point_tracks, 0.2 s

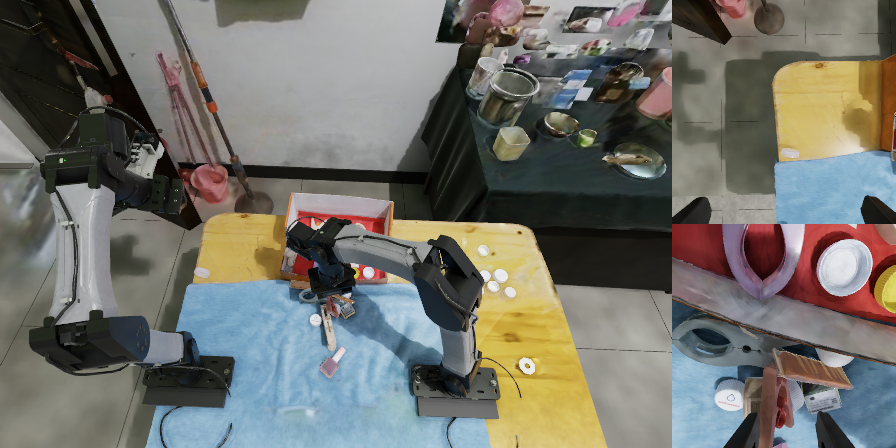R -8 172 906, 2 58 81, 97 -19 12, 36. L -365 -50 756, 1 12 99, 100 6 -2, 92. Camera 923, 3 -55 -83
0: (331.4, 270.0, 0.809)
1: (321.6, 295.6, 0.903)
2: (343.7, 290.7, 0.910)
10: (126.9, 187.4, 0.637)
11: (187.2, 201.3, 0.755)
12: (133.8, 198.4, 0.757)

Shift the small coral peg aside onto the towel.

0: (330.7, 273.1, 0.804)
1: (319.2, 297.3, 0.899)
2: (341.1, 292.9, 0.907)
10: (126.8, 187.4, 0.636)
11: (187.2, 201.3, 0.755)
12: (133.9, 198.4, 0.757)
